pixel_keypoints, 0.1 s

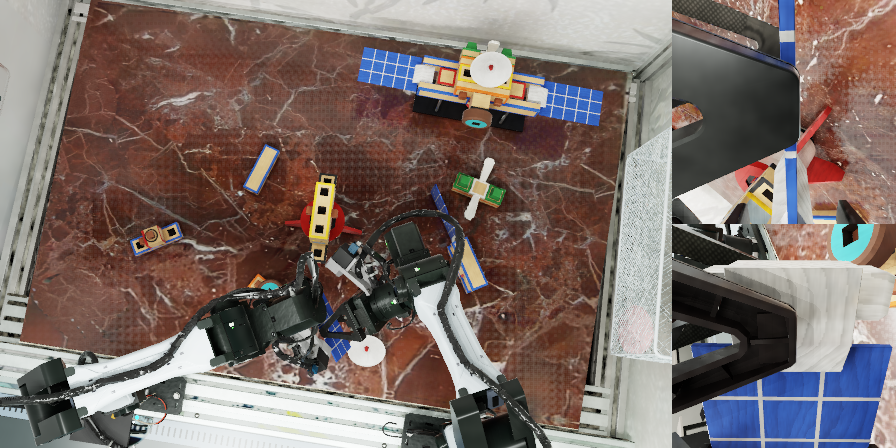R -2 167 1207, -82 39 42, 36 -22 91, 66. L -47 115 1202, 37 -21 91, -81 40 42, 38. Camera 1361, 0 -17 -98

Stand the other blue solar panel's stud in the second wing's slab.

R559610500494655516504641485 L441637500462609498483594502
